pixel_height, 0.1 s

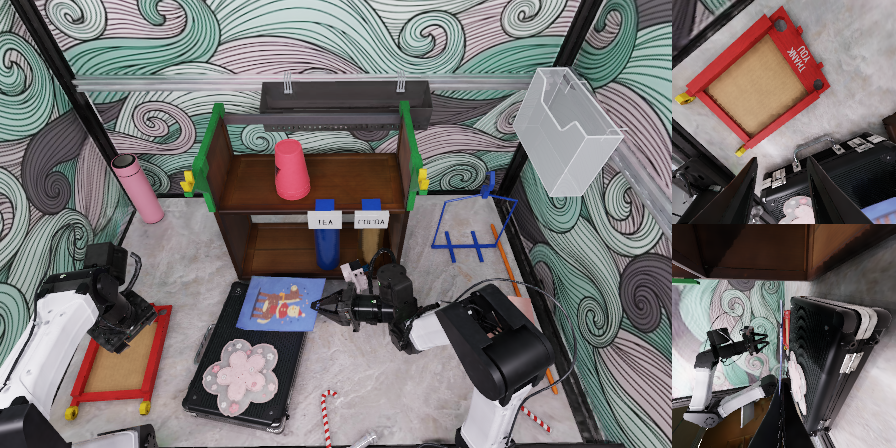R -47 749 412, -97 21 16, 21 98 -3, 2. L -413 738 349, -12 98 16, 56 -6 82, 51. Camera 880, -1 76 65, 100 1 0

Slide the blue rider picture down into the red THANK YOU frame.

R318306130500500500498 L120339130505445494494
